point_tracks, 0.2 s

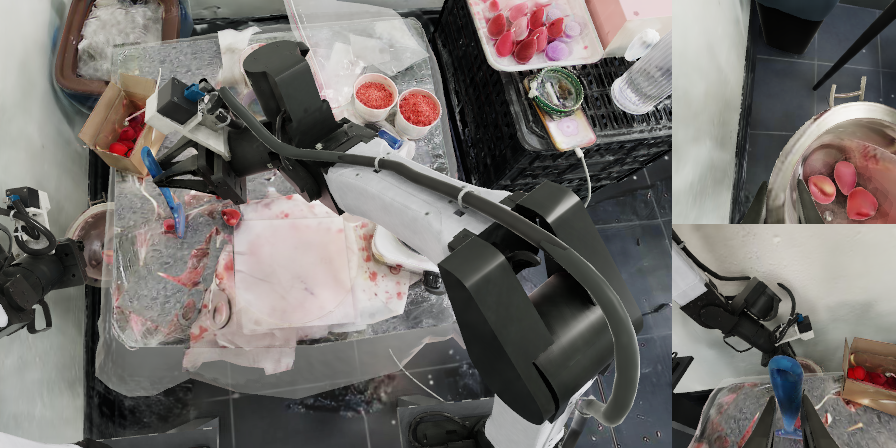R -200 -60 551, -96 21 17, -12 -88 45, 16. L -410 38 732, -7 -30 95, 98 -17 2, 18. Camera 682, 5 -29 -96
0: (261.0, 148.1, 0.531)
1: (163.9, 185.8, 0.543)
2: (165.4, 159.9, 0.559)
10: (28.8, 280.2, 0.618)
11: (83.4, 246.4, 0.732)
12: (58.9, 250.6, 0.732)

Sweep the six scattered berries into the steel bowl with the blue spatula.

0: (239.4, 146.4, 0.527)
1: (141.8, 177.1, 0.542)
2: (143.3, 162.8, 0.551)
10: (28.5, 280.2, 0.618)
11: (77.6, 247.3, 0.732)
12: (64.3, 249.6, 0.732)
